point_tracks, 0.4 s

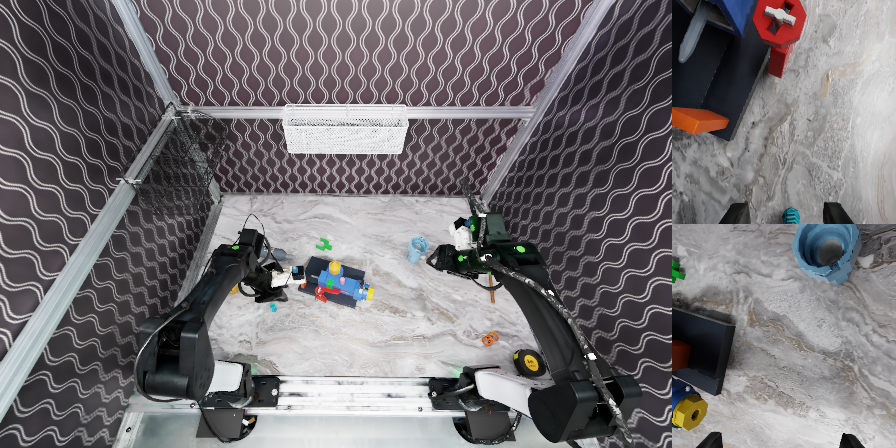R 282 109 764, -32 19 93, 92 29 25, 55. L -153 200 823, 45 51 74, 12 78 -61, 37. Camera 890, 0 -62 -79
0: (473.1, 260.7, 0.653)
1: (427.7, 260.3, 0.755)
2: (450.5, 267.2, 0.774)
10: (257.3, 277.0, 0.734)
11: (284.1, 301.2, 0.805)
12: (284.0, 283.1, 0.840)

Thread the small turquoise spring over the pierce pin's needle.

0: (473.1, 260.6, 0.653)
1: (427.5, 260.2, 0.755)
2: (450.7, 267.2, 0.774)
10: (241.2, 291.7, 0.737)
11: (271.9, 310.2, 0.815)
12: (267.7, 291.6, 0.850)
